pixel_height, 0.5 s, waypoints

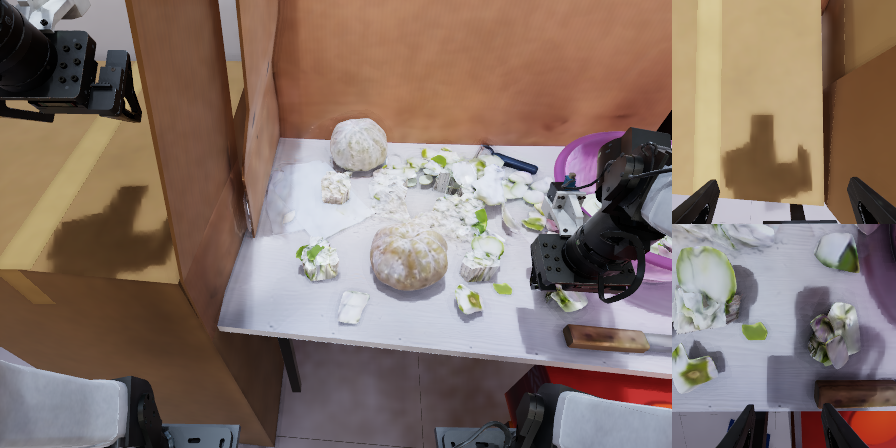R 306 474 290, 5 98 20, 100 -4 -7, 50. L -268 245 366, 0 88 48, 100 1 -2, 95. Camera 568, 0 76 64, 100 0 0

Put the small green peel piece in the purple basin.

R517277055505478505501
